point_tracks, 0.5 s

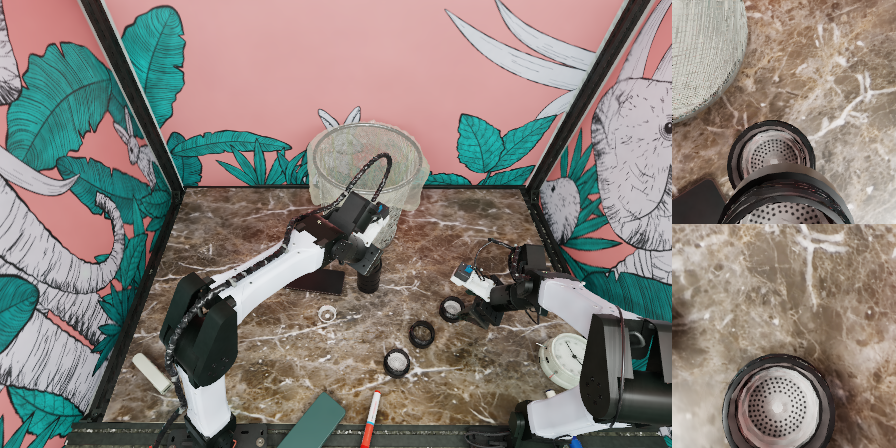R 316 194 911, -48 29 83, 52 -66 54, 68. L 69 71 862, 38 19 91, 76 50 -42, 52. Camera 890, 0 -64 -77
0: (509.1, 297.8, 0.812)
1: (460.2, 318.5, 0.888)
2: (472.2, 290.4, 0.935)
10: (347.9, 247.6, 0.753)
11: (378.8, 263.2, 0.847)
12: (354.0, 246.6, 0.877)

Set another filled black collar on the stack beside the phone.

0: (503.8, 298.4, 0.822)
1: (455.9, 318.9, 0.898)
2: (468.2, 291.0, 0.945)
10: (349.3, 245.5, 0.765)
11: (373.0, 255.8, 0.867)
12: (362.3, 248.7, 0.880)
